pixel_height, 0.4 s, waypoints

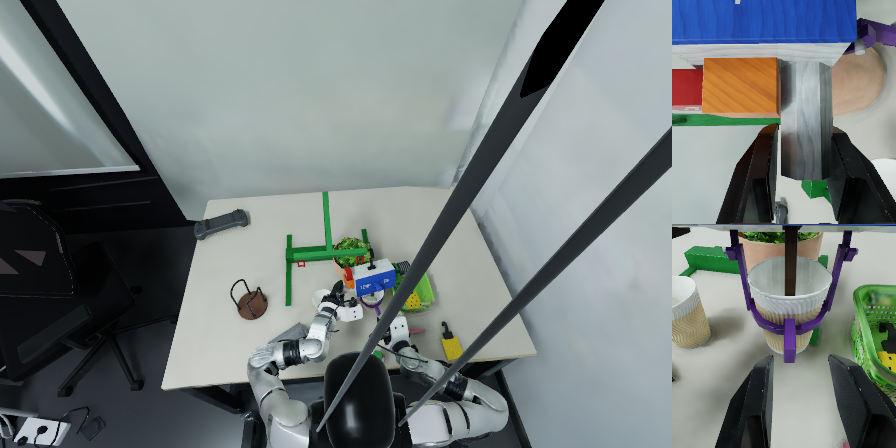R 137 906 352, -28 34 90, 96 0 30, 32. L 9 852 432, 30 30 90, 9 93 -34, 24. Camera 1023, -1 78 62, 100 1 0

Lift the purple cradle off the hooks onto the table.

R378313102498500502501 L342287171500500500476
